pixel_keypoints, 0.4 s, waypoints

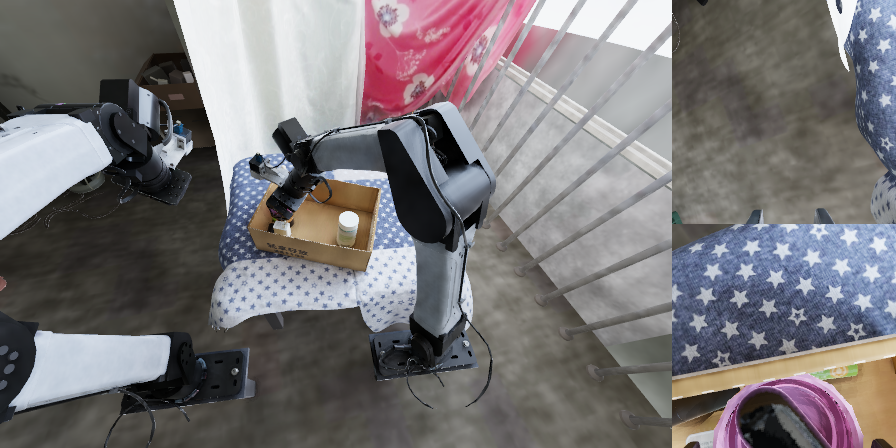R -140 -54 641, -49 35 79, 39 -73 56, 80. L -357 -67 512, -36 18 91, 89 37 28, 27. Camera 580, 4 -59 -80

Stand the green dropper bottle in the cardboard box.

R477396413442460405461416425 L313420500344460500321446500
